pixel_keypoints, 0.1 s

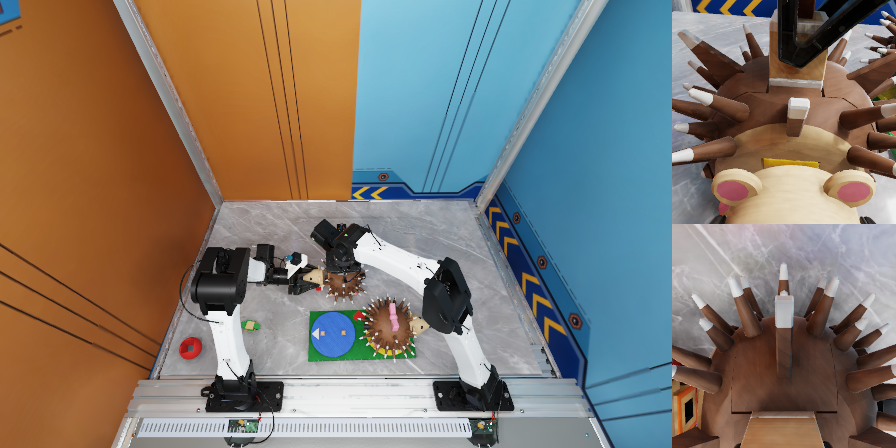R 20 136 889, -1 34 94, 100 -4 2, 31. L -69 180 932, 98 7 20, 8 73 -68, 60. Camera 884, -1 -65 -76

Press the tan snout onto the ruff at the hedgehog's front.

R507550500503563500509562500 L445578502481587518481573487
